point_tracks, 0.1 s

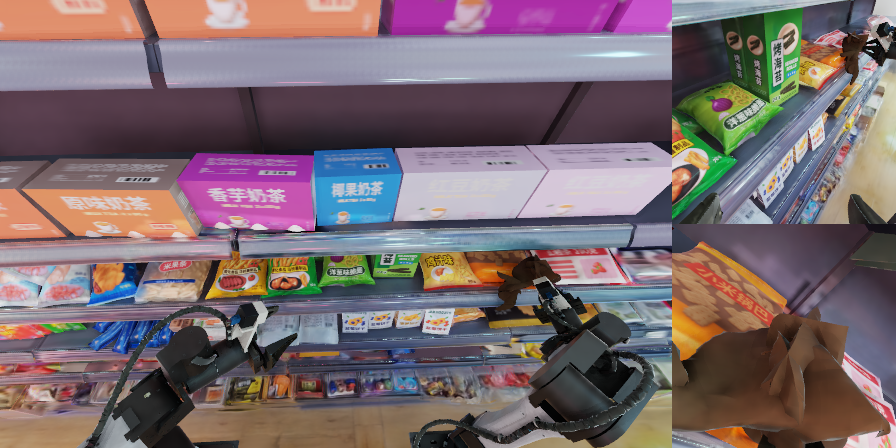R 563 163 745, 7 -67 74, 74 -46 -48, 13. L -114 213 586, 78 -30 55, 61 57 -55, 75. Camera 731, 0 -69 -73
0: (568.2, 325.5, 0.656)
1: (536.8, 286.0, 0.753)
2: (550.2, 281.7, 0.737)
10: (226.4, 355.3, 0.521)
11: (294.1, 341.5, 0.560)
12: (271.9, 307.2, 0.612)

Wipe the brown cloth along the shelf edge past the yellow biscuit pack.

0: (571.0, 326.4, 0.638)
1: (543.2, 282.5, 0.725)
2: (555.5, 280.4, 0.713)
10: (226.4, 355.3, 0.521)
11: (294.1, 341.6, 0.560)
12: (271.9, 307.1, 0.612)
